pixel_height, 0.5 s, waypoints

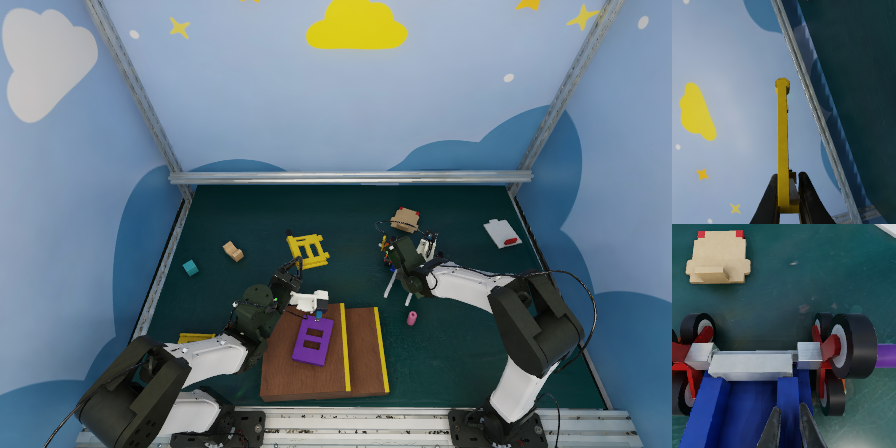R 224 830 507, 29 73 61, 91 -1 -42, 15. L -101 716 458, 37 8 93, -33 94 5, 12. Camera 892, -1 78 63, 100 1 0

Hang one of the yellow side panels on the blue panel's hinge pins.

R405266078502540501485 L282263166503487499488
